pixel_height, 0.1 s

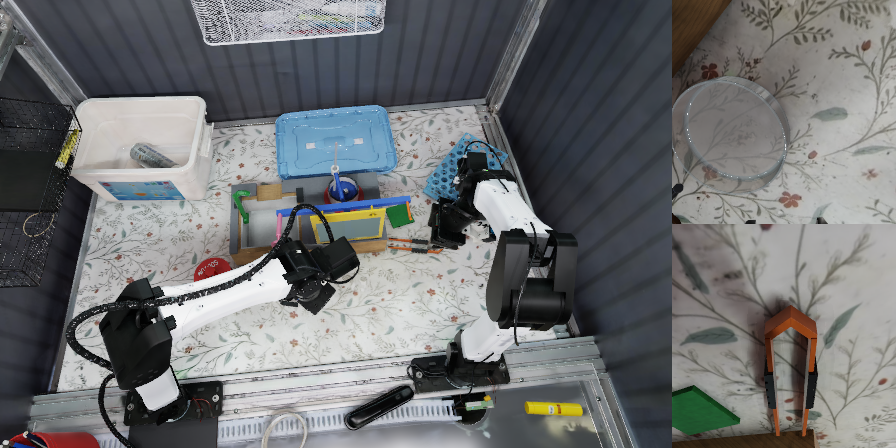R 209 854 413, -31 95 5, -14 1 -99, 55. L -80 834 273, -5 98 22, 76 18 -62, 24. Camera 923, -2 89 46, 100 2 0

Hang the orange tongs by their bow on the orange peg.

R427237048503499500501 L308291089500500500501
